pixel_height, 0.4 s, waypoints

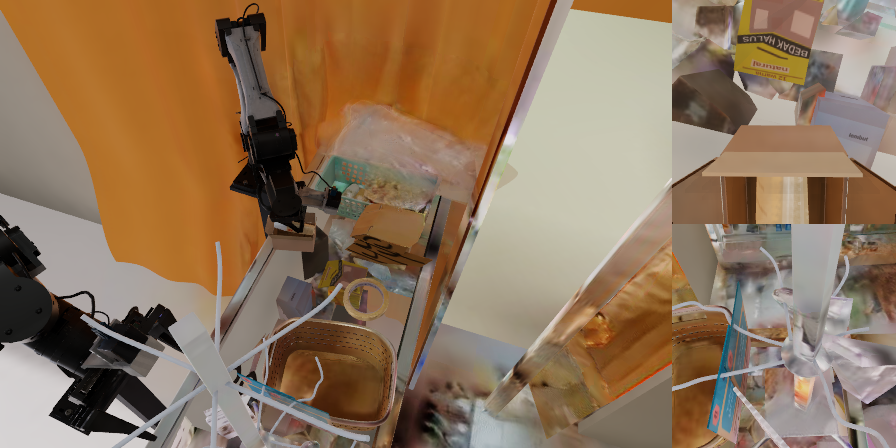R -191 509 170, 78 55 -28, -35 1 -94, 95. L -83 753 627, 21 98 1, -9 3 -100, 20. Camera 820, 0 77 64, 100 0 0

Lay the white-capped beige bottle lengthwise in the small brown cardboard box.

R171392311 L300229051497500480486
